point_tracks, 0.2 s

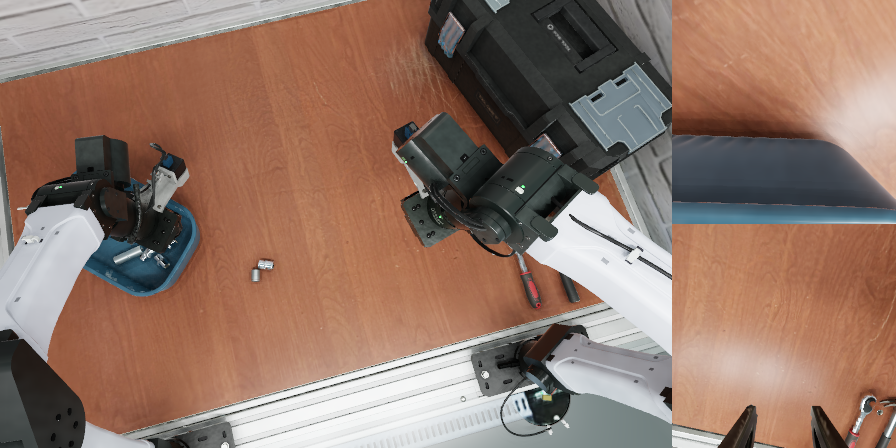R 129 -22 622, -12 0 99, 87 -49 10, 40. L -297 5 753, 6 11 99, 90 43 -10, 30. Camera 768, 0 -21 -98
0: (458.6, 205.5, 0.503)
1: (407.9, 218.9, 0.619)
2: (442.9, 198.9, 0.625)
10: (129.7, 218.5, 0.634)
11: (178.6, 232.9, 0.751)
12: (154.1, 220.6, 0.756)

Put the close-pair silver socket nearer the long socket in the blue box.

0: (458.4, 205.6, 0.503)
1: (407.5, 219.1, 0.619)
2: (443.2, 198.7, 0.625)
10: (118.2, 214.6, 0.578)
11: (178.0, 234.9, 0.693)
12: (139.3, 220.4, 0.700)
